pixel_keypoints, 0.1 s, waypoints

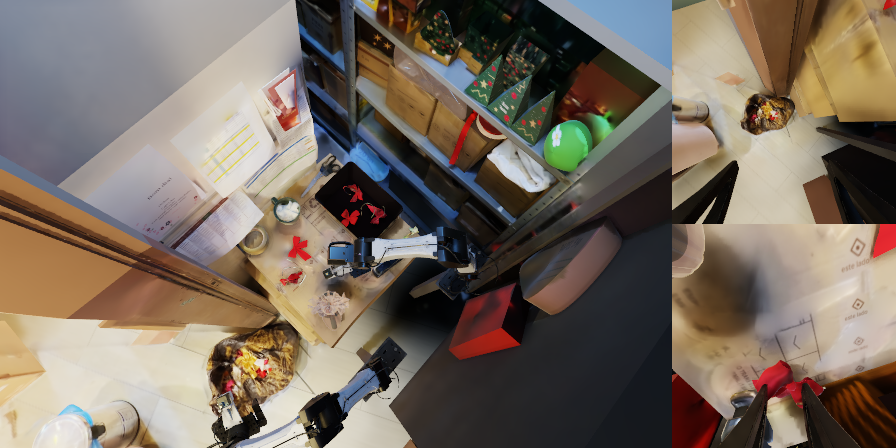R 58 138 1304, -8 22 97, -42 -89 17, 35. L -286 557 1121, -19 -21 96, 92 -39 10, 95. Camera 1351, 0 -27 -96

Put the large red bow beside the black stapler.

R519553509520574506511545509 L403820500423763500388788501
